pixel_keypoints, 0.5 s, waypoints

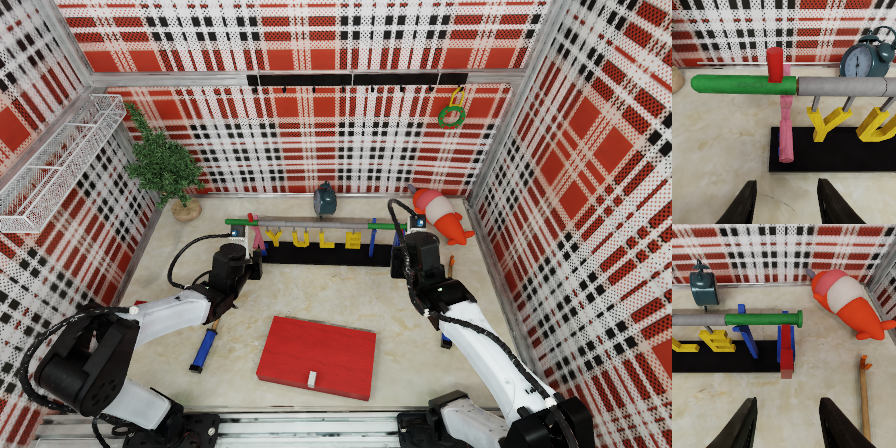R 178 68 815, 2 -29 96, 100 3 -2, 44. L -240 80 917, 4 -38 92, 100 3 -3, 45. Camera 882, 0 -65 -76

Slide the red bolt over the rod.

R579562542556532536583533536 L405566538430535533405534534
